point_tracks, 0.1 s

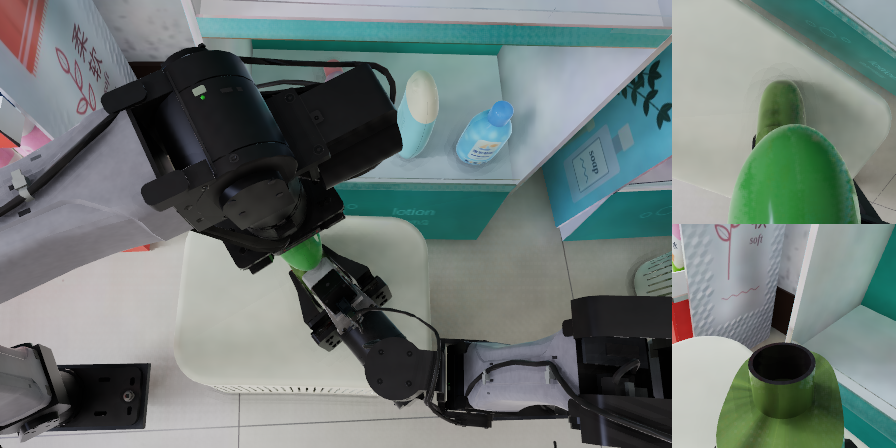R -29 52 620, -62 -67 40, 76 -65 8, 46. L -48 2 505, 4 19 98, 85 -52 6, 50. Camera 703, 5 -31 -95
0: (375.7, 340.8, 0.572)
1: (291.7, 283.7, 0.617)
2: (332.5, 248.5, 0.623)
10: (267.6, 196.6, 0.387)
11: (318.2, 207.7, 0.507)
12: (258.7, 243.9, 0.502)

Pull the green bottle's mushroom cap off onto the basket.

0: (377.6, 335.1, 0.560)
1: (303.3, 263.9, 0.598)
2: (317.8, 252.5, 0.603)
10: (208.1, 205.4, 0.420)
11: (249.5, 231.4, 0.538)
12: (224.6, 238.6, 0.537)
